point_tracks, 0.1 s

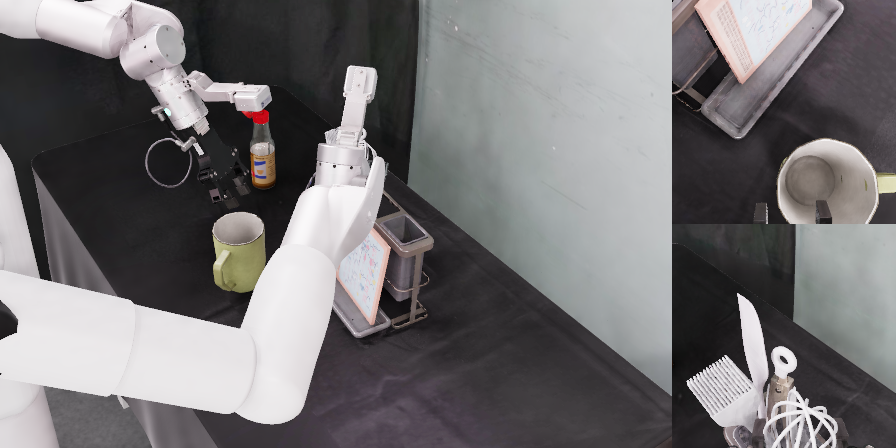R 42 -94 1311, 16 -13 98, 98 13 -14, 44. L -161 -50 1315, 45 80 39, -37 56 -74, 33. Camera 931, 1 -79 -61
0: (351.5, 170.1, 1.193)
1: (342.4, 162.8, 1.315)
2: (381.9, 167.7, 1.306)
10: (196.9, 129.4, 1.268)
11: (227.7, 201.8, 1.295)
12: (243.0, 184.0, 1.334)

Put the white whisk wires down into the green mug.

0: (351.8, 160.6, 1.183)
1: (348.6, 154.8, 1.304)
2: (376.3, 158.2, 1.297)
10: (191.1, 123.4, 1.265)
11: (225.6, 195.2, 1.285)
12: (241.7, 177.4, 1.325)
